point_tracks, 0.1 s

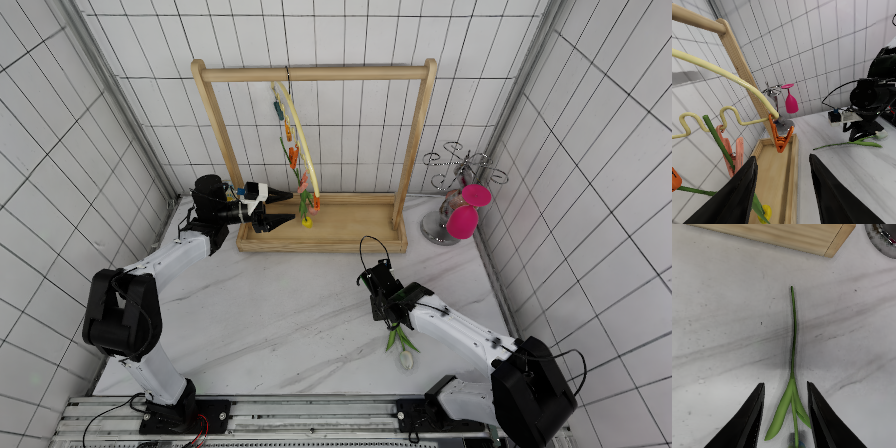R 146 217 859, 9 20 98, 99 -15 -7, 40. L -117 -44 782, 99 -12 11, 15 92 -36, 53. Camera 879, 0 -64 -76
0: (393.2, 306.0, 0.742)
1: (378.6, 304.9, 0.861)
2: (400.6, 302.0, 0.857)
10: (239.8, 211.8, 0.769)
11: (290.5, 219.8, 0.769)
12: (287.7, 193.3, 0.795)

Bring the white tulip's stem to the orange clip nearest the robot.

0: (392.7, 304.9, 0.733)
1: (379.5, 302.8, 0.853)
2: (401.7, 300.4, 0.847)
10: (240.4, 212.1, 0.772)
11: (290.9, 220.3, 0.771)
12: (288.2, 193.9, 0.799)
